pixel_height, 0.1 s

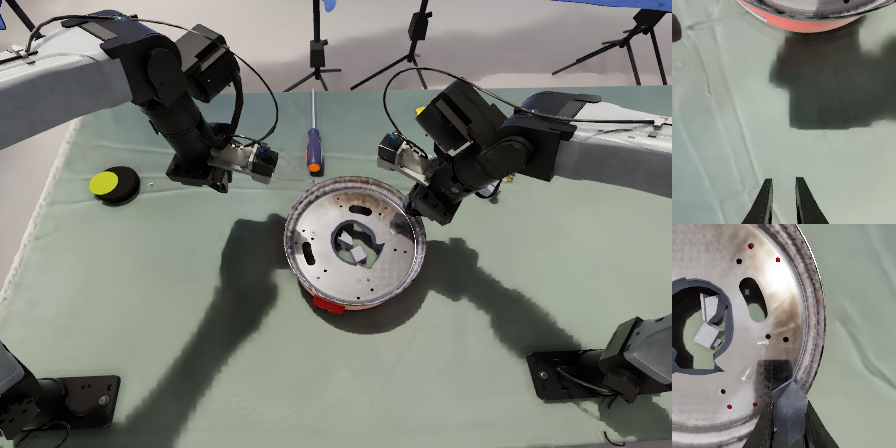R 151 494 287, -28 95 17, 53 1 85, 21. L -171 475 312, 13 99 -1, -19 2 -98, 18. Camera 589, 3 89 45, 100 -3 0

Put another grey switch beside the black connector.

R462196107504522504479 L267201115499518503501
